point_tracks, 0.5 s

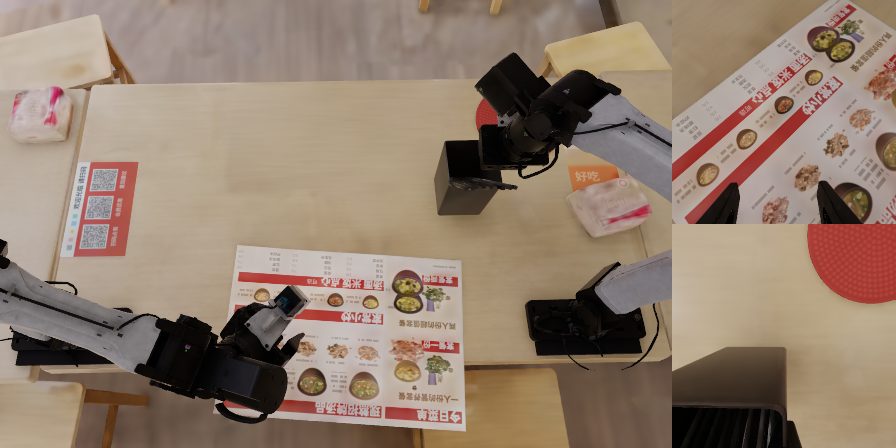R 270 -109 893, -4 14 99, 100 -1 4, 2. L -78 160 830, 48 -18 86, 69 69 -24, 51. Camera 940, 0 -38 -93
0: (523.3, 137.8, 0.775)
1: (489.4, 159.4, 0.893)
2: (502.2, 159.4, 0.894)
10: (237.4, 356.0, 0.728)
11: (301.8, 342.7, 0.822)
12: (271.7, 309.5, 0.839)

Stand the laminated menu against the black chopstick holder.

0: (521.1, 137.9, 0.775)
1: (488.0, 159.5, 0.893)
2: (499.7, 159.5, 0.894)
10: (239.6, 357.2, 0.721)
11: (306.2, 343.9, 0.813)
12: (275.7, 310.4, 0.832)
